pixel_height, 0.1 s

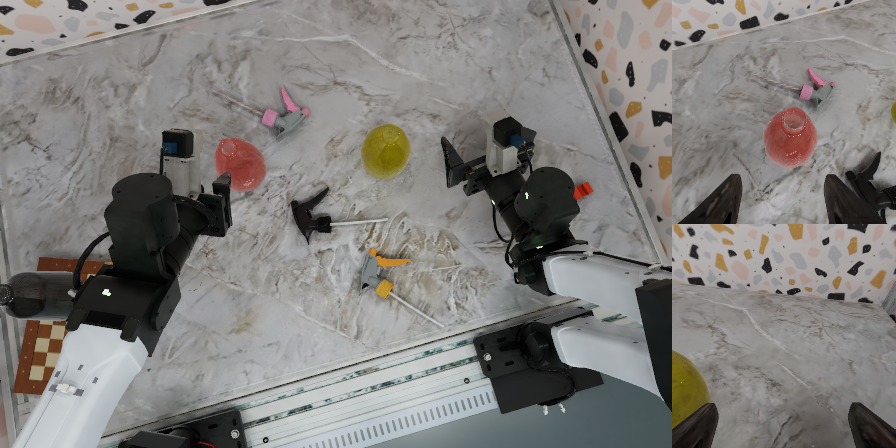R 221 668 272, -34 27 90, 93 -6 37, 92. L -190 602 178, 10 64 76, 99 0 -12, 56. Camera 764, 0 98 18, 100 0 0

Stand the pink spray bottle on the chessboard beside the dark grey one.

L214170165502505500501
